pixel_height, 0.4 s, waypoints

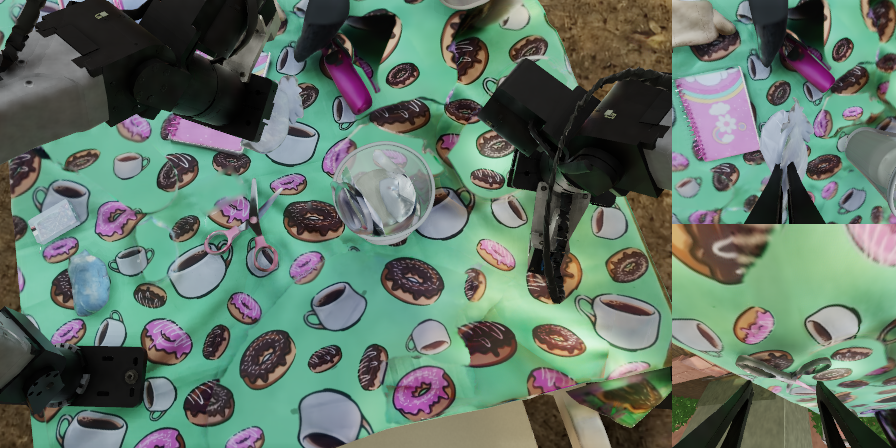R 182 654 244, 9 95 30, -97 1 25, 63. L -155 597 308, 21 94 27, 91 -9 -40, 6. Camera 694, -10 96 28, 99 11 0

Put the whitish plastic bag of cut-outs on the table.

R554171038500500499501 L273122053502506497495
